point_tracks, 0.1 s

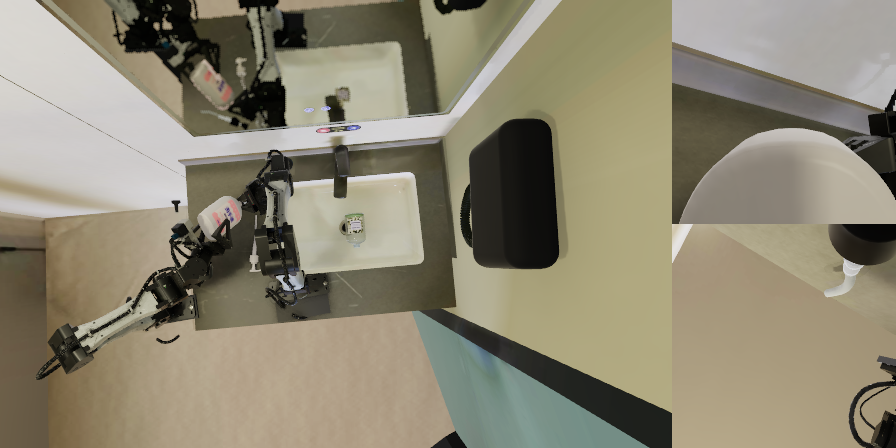R -310 -66 1216, -88 22 43, 39 85 36, 23. L -359 0 1121, 20 -87 45, 87 -5 -49, 94. Camera 1445, 0 -10 -100
0: (269.2, 193.8, 1.164)
1: (236.0, 197.4, 1.208)
2: (242.4, 209.1, 1.224)
10: (199.3, 261.2, 1.067)
11: (228.4, 223.1, 1.094)
12: (200.8, 225.1, 1.149)

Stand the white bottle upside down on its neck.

0: (269.2, 193.8, 1.164)
1: (237.7, 200.6, 1.212)
2: (240.7, 206.0, 1.220)
10: (199.6, 260.7, 1.066)
11: (228.9, 222.8, 1.091)
12: (201.8, 224.6, 1.149)
